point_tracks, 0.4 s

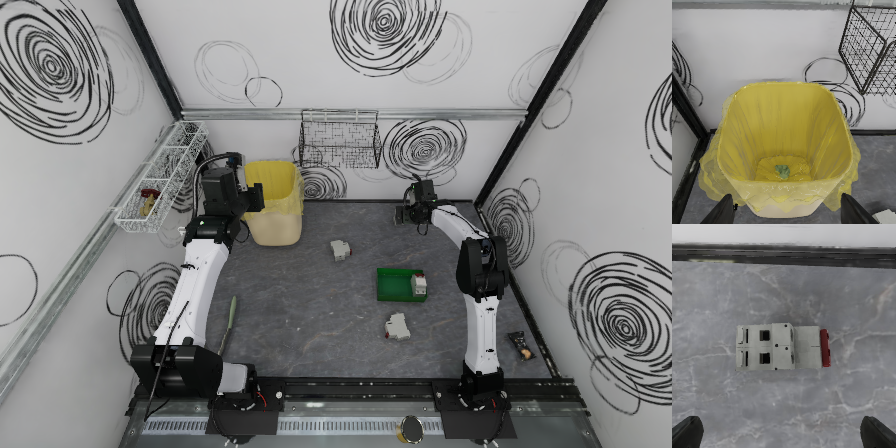R 282 -26 1064, -6 7 100, 100 1 6, 90. L -238 -99 756, 1 -47 88, 100 1 -1, 59. Camera 888, 0 -65 -76
0: (420.5, 213.7, 0.945)
1: (395.1, 217.1, 1.061)
2: (423.0, 217.3, 1.068)
10: (234.6, 205.7, 0.650)
11: (263.5, 187.8, 0.756)
12: (234.8, 187.7, 0.757)

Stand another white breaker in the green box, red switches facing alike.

0: (418.4, 213.5, 0.960)
1: (394.2, 215.5, 1.078)
2: (421.9, 214.3, 1.082)
10: (234.6, 205.7, 0.650)
11: (263.4, 187.8, 0.756)
12: (234.9, 187.7, 0.757)
